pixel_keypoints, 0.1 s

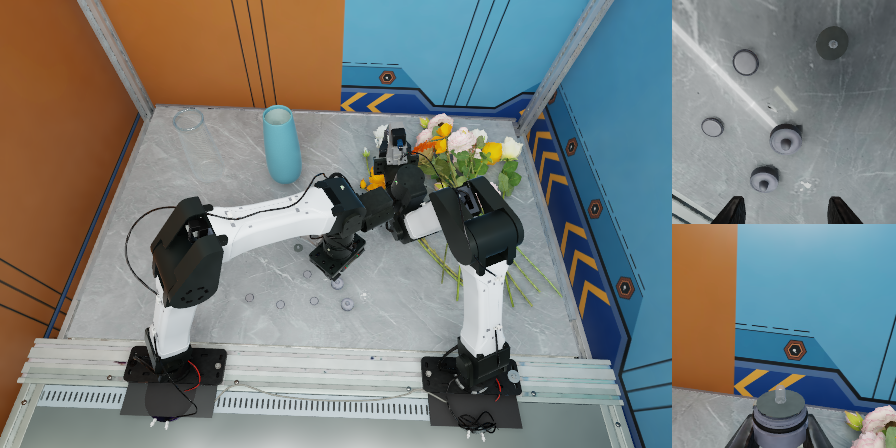R 133 -214 908, -5 -93 37, 100 -8 -6, 25. L 1 94 818, -2 52 85, 67 -62 40, 47. Camera 837, 2 -51 -86

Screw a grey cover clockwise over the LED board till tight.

R563430489553365487561363489 L505533512515553513493587510
